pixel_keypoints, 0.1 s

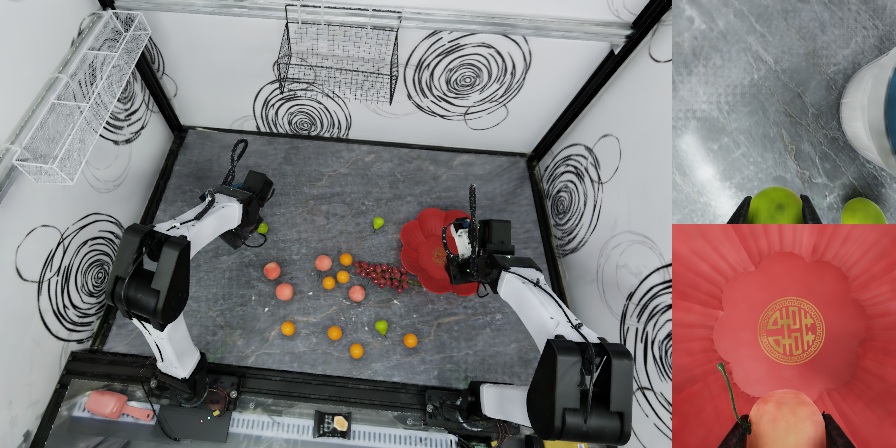R 298 106 887, -9 9 99, 99 -14 10, 38. L -261 23 936, -36 23 90, 58 -70 41, 27. Camera 896, 2 -48 -88

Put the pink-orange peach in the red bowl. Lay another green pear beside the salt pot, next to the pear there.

R641567509610566509626563507 L408499508407507505398520511
